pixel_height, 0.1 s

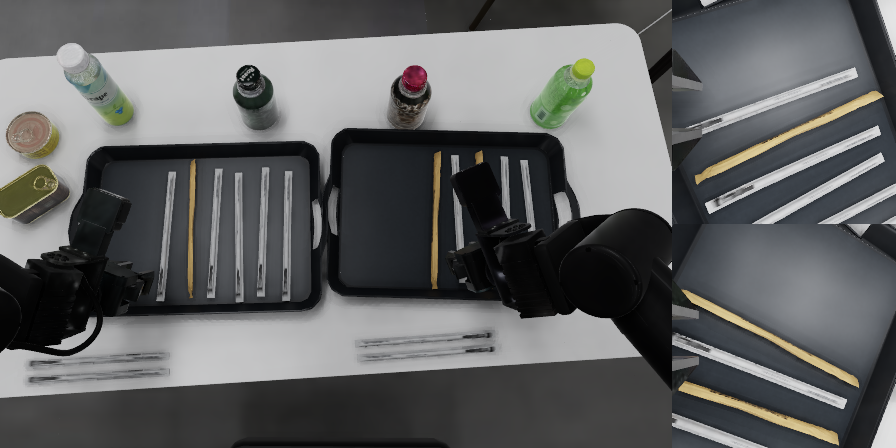R 191 796 169, -11 95 28, 92 -1 39, 29. L -305 795 139, 10 95 29, 94 1 -35, 29. Camera 869, -1 96 26, 100 1 0

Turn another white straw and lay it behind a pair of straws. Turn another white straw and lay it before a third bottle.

R467249072500512501501 L142269073500490499501
